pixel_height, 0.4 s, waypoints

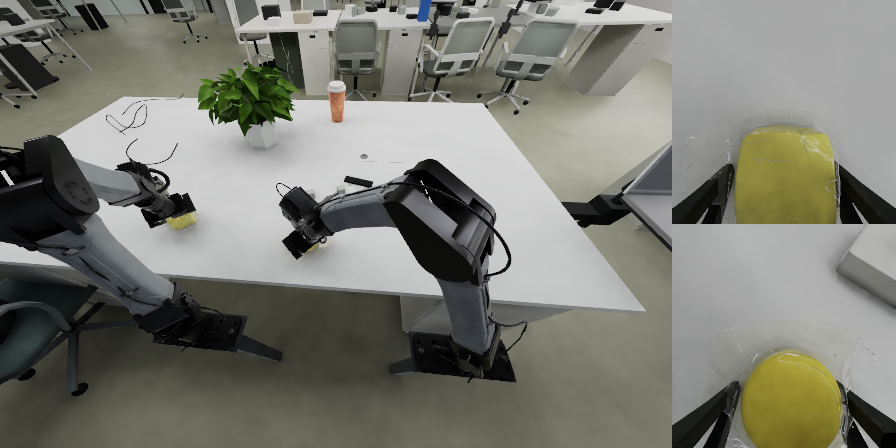R -118 553 356, -34 88 34, 71 0 71, 92. L -575 549 468, -26 87 41, 85 0 53, 92. Camera 577, -3 80 60, 100 3 0

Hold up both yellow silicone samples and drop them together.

R305239023500500500454 L180214027500500500448
